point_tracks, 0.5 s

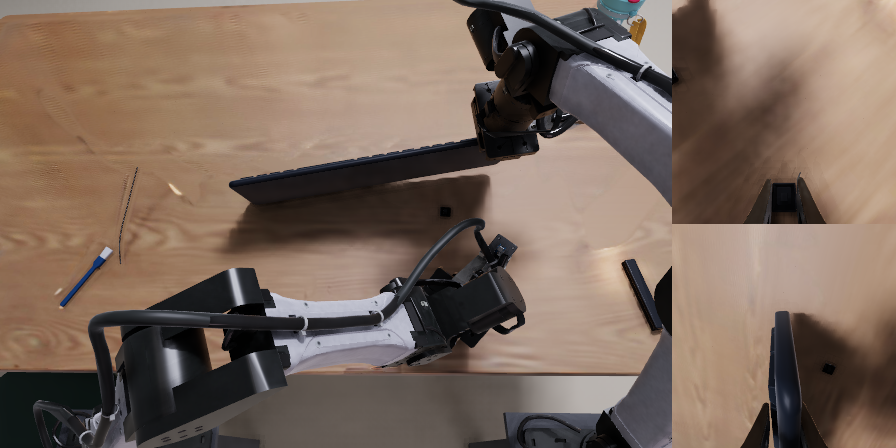R 221 -122 678, 10 16 98, 13 98 -17, 18. L 202 104 716, 47 -11 88, 74 59 -33, 16. Camera 720, -6 -44 -90
0: (512.5, 105.9, 0.560)
1: (487.5, 127.1, 0.682)
2: (492.3, 151.8, 0.675)
10: (448.1, 314.0, 0.611)
11: (478.9, 300.0, 0.710)
12: (459.1, 284.9, 0.722)

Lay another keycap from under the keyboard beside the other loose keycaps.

0: (512.5, 106.0, 0.561)
1: (487.7, 128.6, 0.681)
2: (492.0, 150.5, 0.676)
10: (446.5, 320.6, 0.612)
11: (477.2, 307.8, 0.711)
12: (459.2, 292.9, 0.722)
